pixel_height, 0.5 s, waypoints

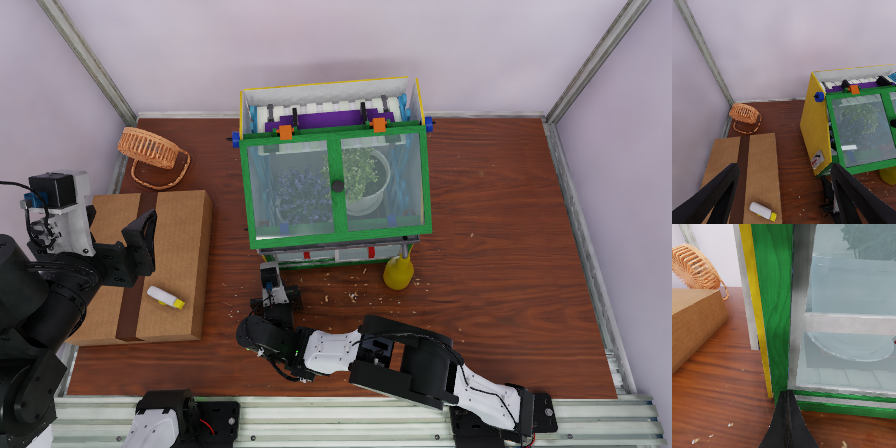R -138 833 278, -16 22 96, 99 -1 17, 0. L -284 464 230, 7 40 91, 100 1 -8, 79. Camera 875, -1 91 42, 100 1 0

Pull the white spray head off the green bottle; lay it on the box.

R275269041499500502500 L119216411500500500501
